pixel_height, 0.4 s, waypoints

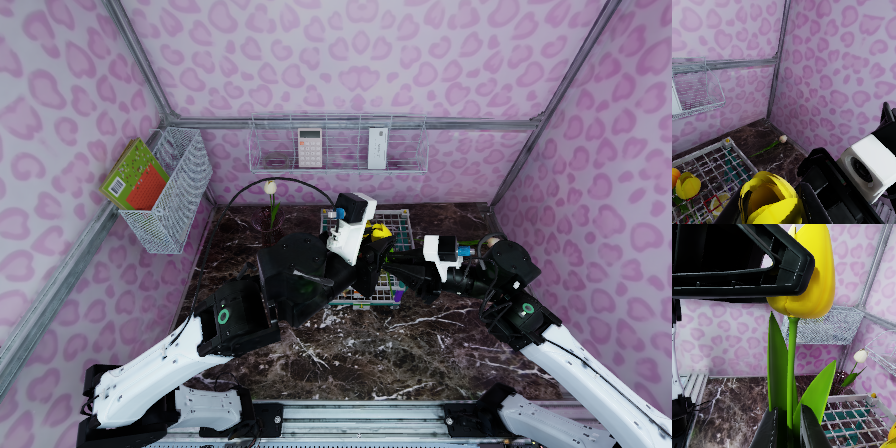R 90 457 283, -97 -6 23, 24 -15 96, 14. L 69 376 279, 72 13 68, 69 -15 -71, 29. Camera 886, -1 77 63, 100 1 0

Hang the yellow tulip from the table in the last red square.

R388262428500500500516 L381238510500500500494
